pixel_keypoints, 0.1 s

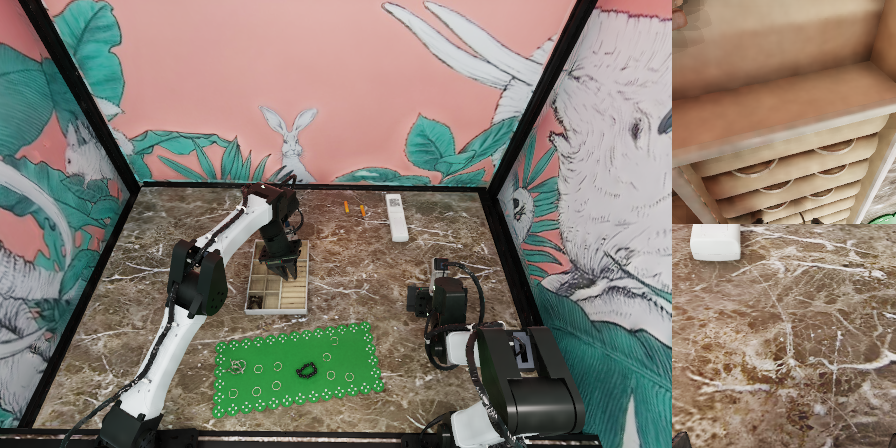R 244 161 938, 10 -30 95, 99 2 -10, 91. L -120 135 979, 24 82 52, 97 -16 -20, 22. Camera 884, 2 -63 -78

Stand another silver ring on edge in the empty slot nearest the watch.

R604633500 L441522497465574498446577500
